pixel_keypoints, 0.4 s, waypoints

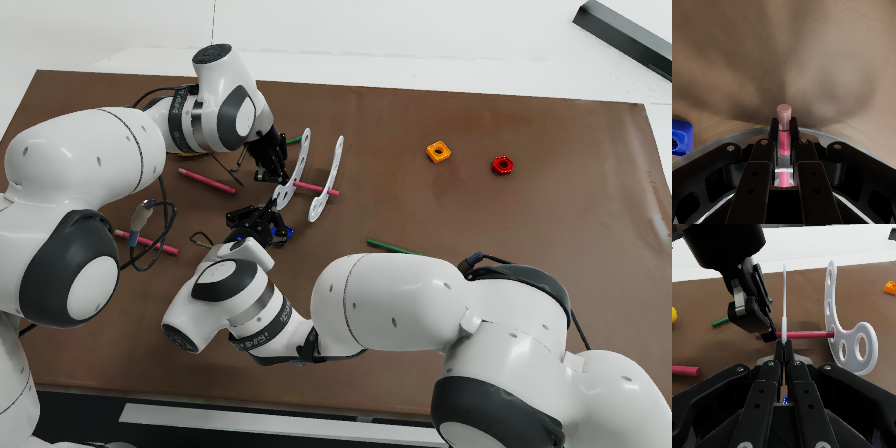R -130 -39 976, 31 -63 71, 95 29 -15, 4. L -119 -102 1077, 25 53 81, 27 -84 47, 11. Camera 929, 1 -48 -87

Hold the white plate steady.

R411530500432470500441473501 L428379500451420503445445496
